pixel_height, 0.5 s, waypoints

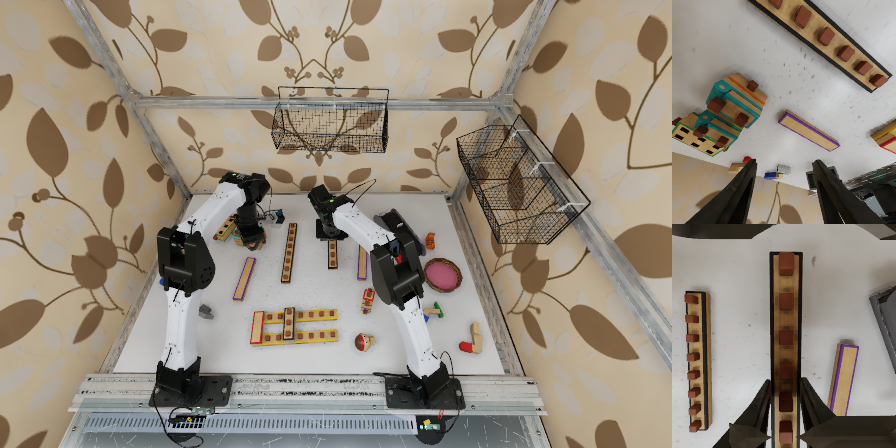R -15 771 570, -1 93 36, 100 0 3, 31. L -284 745 531, -16 99 -4, 48 5 -88, 61. Camera 867, 0 78 63, 100 0 0

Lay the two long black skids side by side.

R316249039499504498475 L216224117522434473528
